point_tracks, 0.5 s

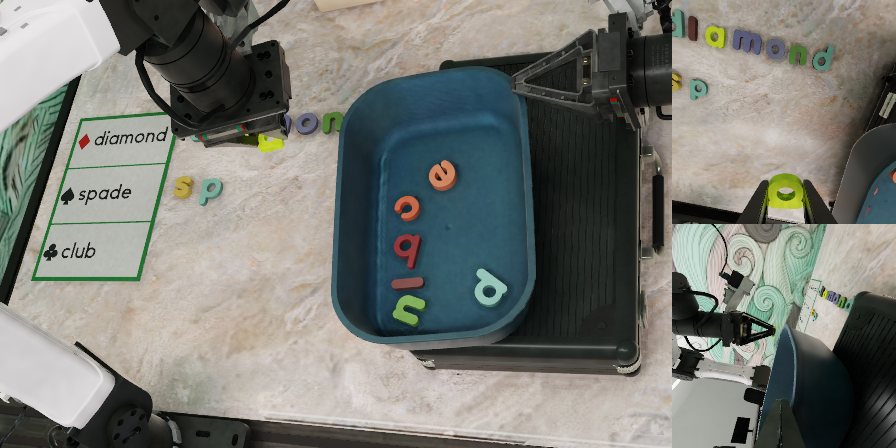R 162 -119 773, -91 3 42, 42 20 89, 0. L -64 -85 836, 33 33 88, 94 -21 -28, 23. Camera 779, -36 -43 -83
0: (677.7, 69.2, 0.722)
1: (524.2, 79.4, 0.764)
2: (529.7, 87.5, 0.782)
10: (206.5, 69.0, 0.730)
11: (288.5, 125.9, 0.830)
12: (245.3, 137.2, 0.842)

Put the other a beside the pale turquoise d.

0: (677.9, 69.1, 0.722)
1: (524.5, 79.4, 0.764)
2: (529.9, 87.4, 0.782)
10: (182.9, 80.0, 0.768)
11: (253.0, 125.0, 0.876)
12: (220.0, 149.2, 0.878)
